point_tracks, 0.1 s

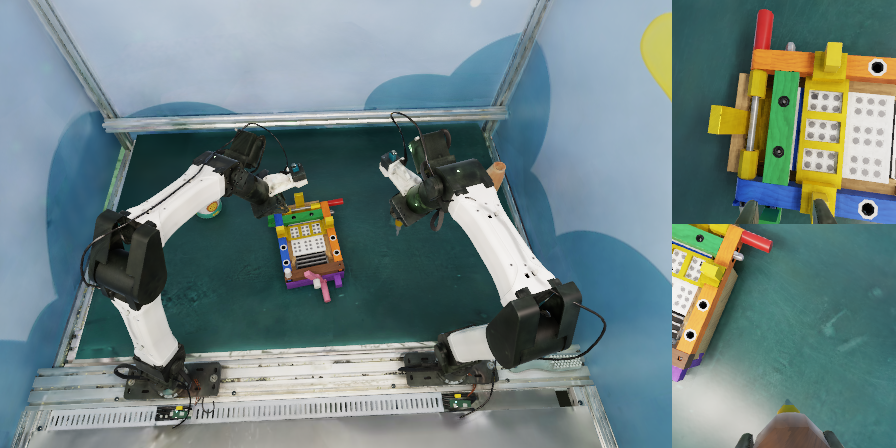R 144 -33 877, -24 16 96, 81 -50 29, 33. L -130 -48 978, 46 25 85, 33 84 -43, 27. Camera 946, 0 -54 -84
0: (427.2, 196.5, 0.762)
1: (392.4, 214.8, 0.869)
2: (411.1, 202.7, 0.885)
10: (251.2, 188.2, 0.876)
11: (285.5, 212.5, 0.968)
12: (280.2, 196.6, 0.988)

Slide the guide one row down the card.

0: (434.3, 213.2, 0.779)
1: (400.3, 229.4, 0.886)
2: (414.4, 219.5, 0.899)
10: (255.2, 191.5, 0.879)
11: (278.1, 225.1, 0.969)
12: (275.2, 209.2, 0.993)
